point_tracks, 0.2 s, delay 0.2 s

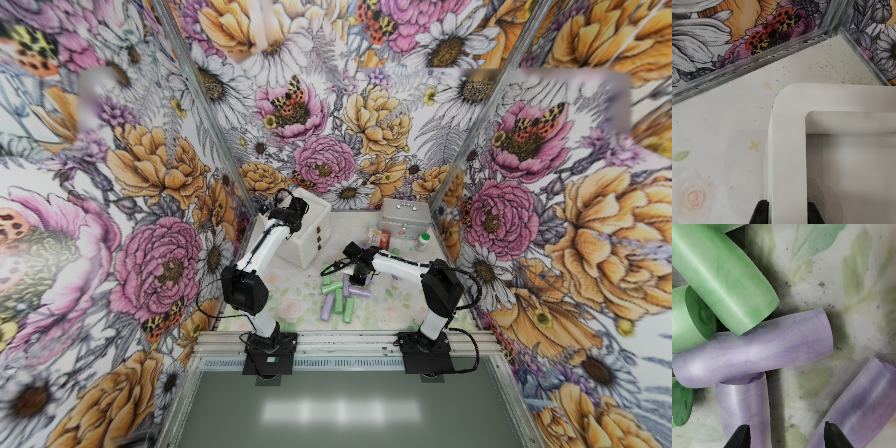R 87 257 874, -17 57 80, 31 -74 60, 42. L -262 22 818, -60 11 79, 50 -73 47, 17. Camera 901, 1 -65 -76
0: (361.9, 269.4, 0.777)
1: (353.0, 285.4, 0.855)
2: (356.4, 273.2, 0.892)
10: (286.7, 226.5, 0.723)
11: (278.7, 226.0, 0.827)
12: (273.1, 232.3, 0.810)

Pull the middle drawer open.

0: (358.0, 253.6, 0.815)
1: (336.8, 260.2, 0.887)
2: (342.3, 249.9, 0.920)
10: (286.7, 226.5, 0.723)
11: (277.6, 227.2, 0.824)
12: (274.1, 231.1, 0.813)
